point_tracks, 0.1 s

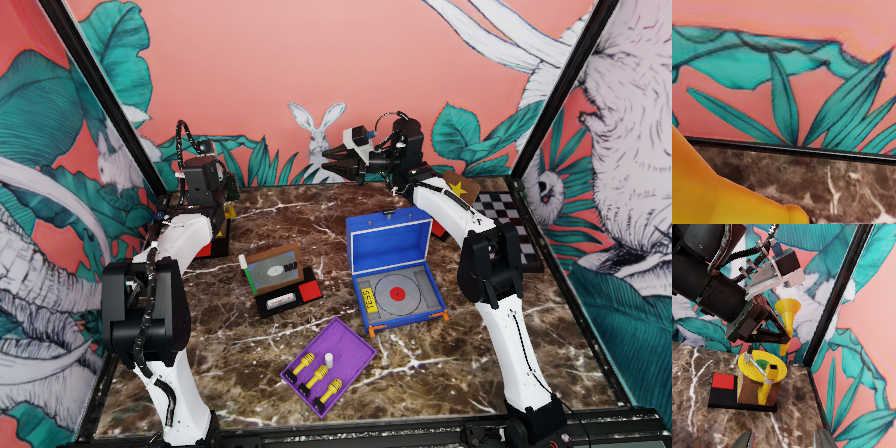R -21 -146 811, -100 -4 5, 5 -93 35, 24. L -294 -119 894, -16 -46 87, 98 -14 10, 14. Camera 827, -1 -63 -78
0: (379.3, 161.9, 0.805)
1: (326.4, 168.8, 0.803)
2: (327.6, 152.1, 0.819)
10: (213.4, 195.5, 0.789)
11: (227.1, 176.4, 0.896)
12: (213.6, 178.1, 0.893)

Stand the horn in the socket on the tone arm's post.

0: (379.1, 161.6, 0.803)
1: (326.0, 168.6, 0.800)
2: (327.1, 151.9, 0.816)
10: (214.8, 199.8, 0.798)
11: (225.8, 182.2, 0.906)
12: (217.9, 183.2, 0.904)
